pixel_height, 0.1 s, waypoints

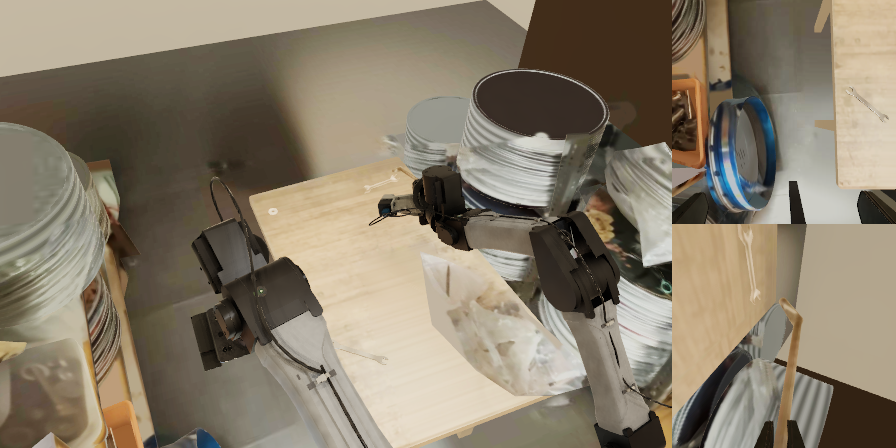R 202 812 929, -7 35 94, -19 -93 33, 10. L -110 631 420, -17 88 45, 93 0 36, 92. Camera 933, 0 71 71, 100 -1 0

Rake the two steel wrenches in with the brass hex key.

R422169133503500503490 L252333302
